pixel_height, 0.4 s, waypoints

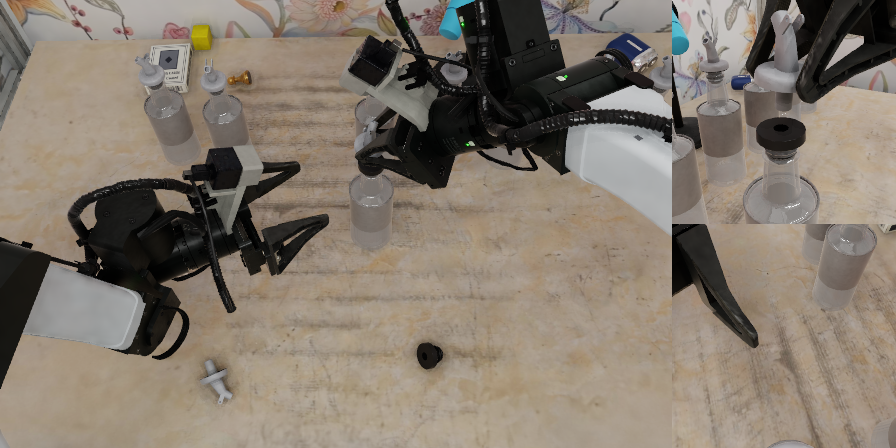R 16 510 413, -75 60 29, 32 -5 94, 31. L -59 556 380, 91 -1 42, 42 0 -91, 74. Camera 705, -4 85 52, 100 4 0

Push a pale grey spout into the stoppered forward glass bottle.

R374144195500498501480 L304196148500500500501
